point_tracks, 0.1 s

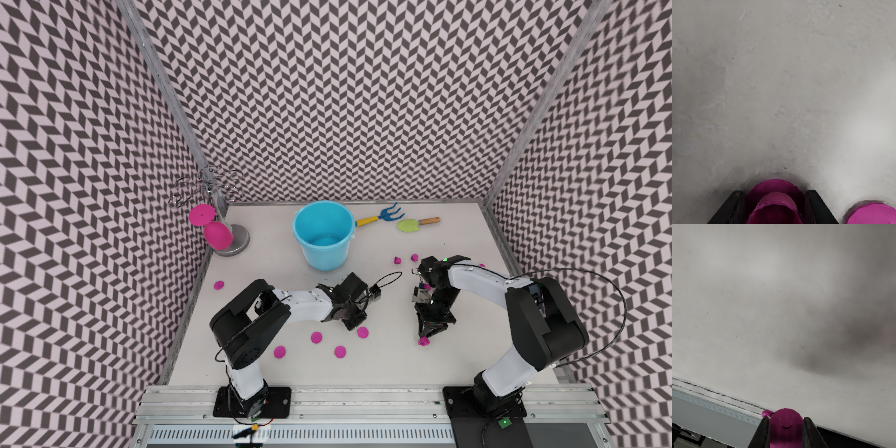R 261 324 809, -22 87 43, 96 13 24, 19. L 71 292 891, 40 40 83, 50 66 -56, 34. Camera 887, -2 -64 -77
0: (440.3, 303.2, 0.757)
1: (418.5, 333.4, 0.804)
2: (430.3, 333.8, 0.814)
10: (344.1, 308.4, 0.792)
11: (362.5, 320.9, 0.876)
12: (353.5, 306.7, 0.906)

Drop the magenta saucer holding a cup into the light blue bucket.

0: (440.3, 303.2, 0.757)
1: (419.3, 333.4, 0.805)
2: (429.6, 333.8, 0.813)
10: (344.4, 307.2, 0.790)
11: (362.0, 319.3, 0.876)
12: (354.0, 306.8, 0.902)
